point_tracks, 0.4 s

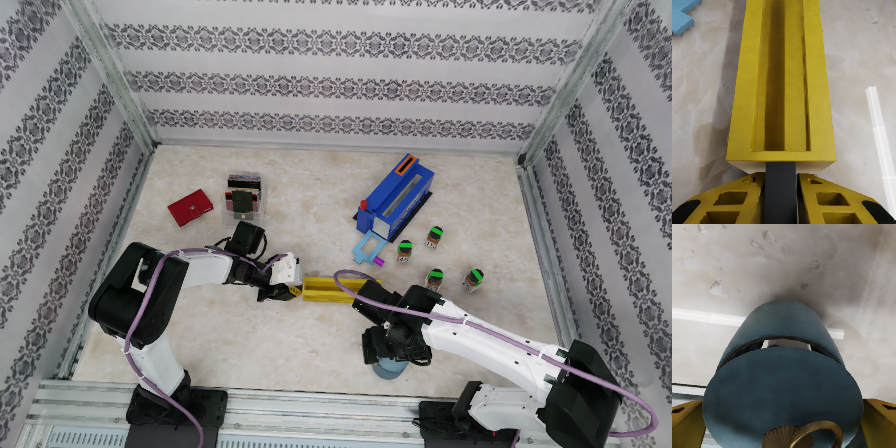R 118 267 850, -2 53 85, 100 -7 7, 74. L -93 155 994, 75 37 55, -4 86 -51, 12. Camera 954, 1 -53 -85
0: (402.2, 336.0, 0.748)
1: (370.6, 355.2, 0.847)
2: (415.4, 350.9, 0.854)
10: (254.7, 273.3, 0.928)
11: (296.8, 294.4, 0.986)
12: (298.0, 282.0, 1.002)

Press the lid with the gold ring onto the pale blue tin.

0: (401.3, 337.9, 0.757)
1: (371.7, 356.8, 0.855)
2: (413.2, 352.8, 0.861)
10: (254.7, 273.4, 0.927)
11: (296.6, 292.8, 0.988)
12: (297.4, 285.2, 0.999)
